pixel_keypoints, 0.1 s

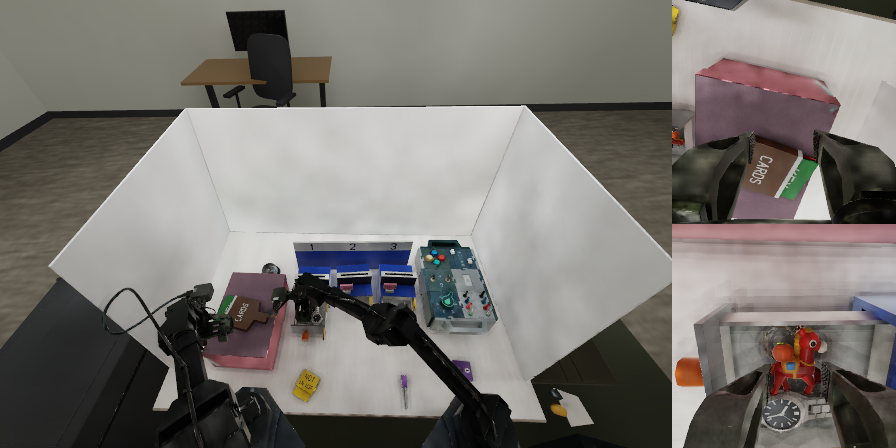R -107 326 1024, -6 68 73, 5 -73 68, 36. L -337 325 789, 2 63 78, -99 14 -8, 50. Camera 1010, -3 -69 -72

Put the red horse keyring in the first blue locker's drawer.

R469614501470647504472630496 L363651500369677501392670500
